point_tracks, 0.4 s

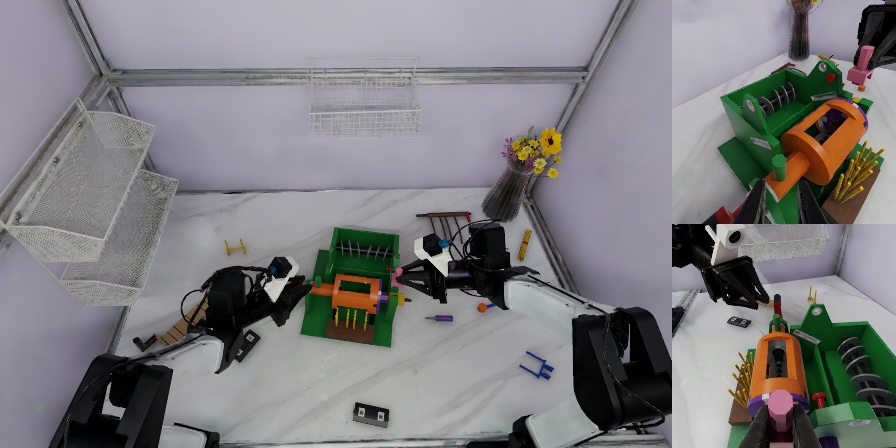R 143 110 829, -94 7 34, 18 -73 66, 13. L -72 131 841, 76 -29 58, 61 63 -48, 23. Camera 878, 0 -64 -77
0: (461.9, 274.3, 0.788)
1: (402.4, 282.2, 0.818)
2: (403.5, 269.4, 0.840)
10: (254.0, 307.1, 0.771)
11: (308.6, 291.4, 0.830)
12: (297.3, 277.4, 0.851)

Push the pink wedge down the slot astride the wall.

0: (459.5, 280.1, 0.797)
1: (400.6, 284.6, 0.827)
2: (401.1, 276.6, 0.839)
10: (254.0, 307.1, 0.771)
11: (308.7, 291.5, 0.830)
12: (297.3, 277.3, 0.851)
